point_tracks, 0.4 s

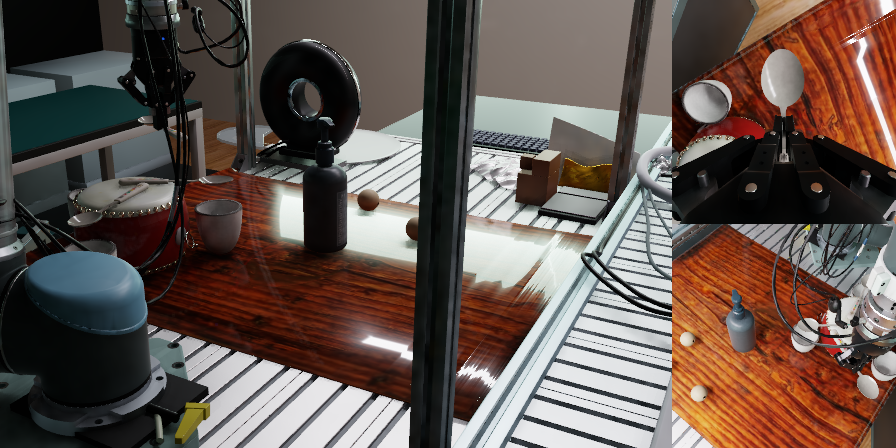R -300 -176 1335, -2 92 39, 84 -20 50, 5. Camera 507, 0 -93 -37
0: (155.3, 50.7, 1.288)
1: (153.3, 122.3, 1.328)
2: (167.5, 120.4, 1.341)

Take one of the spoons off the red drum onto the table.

0: (195.3, 129.2, 1.386)
1: (193.2, 193.1, 1.430)
2: (203.6, 191.2, 1.439)
